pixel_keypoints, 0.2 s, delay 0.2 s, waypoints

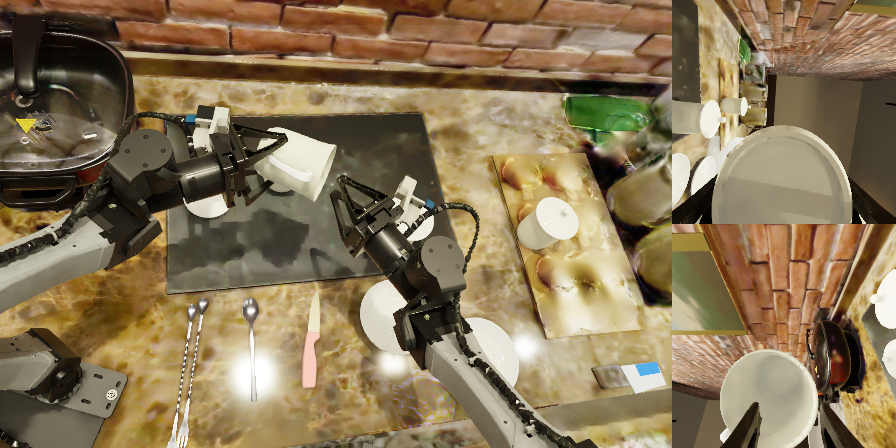R 7 -50 677, -62 -76 19, -21 39 89, 45. L -85 -97 663, 89 -31 33, 16 -47 -87, 78. Camera 862, 20 -41 -89

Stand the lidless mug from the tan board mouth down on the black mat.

R601557509552452531543487532 L365438528449403561442428508
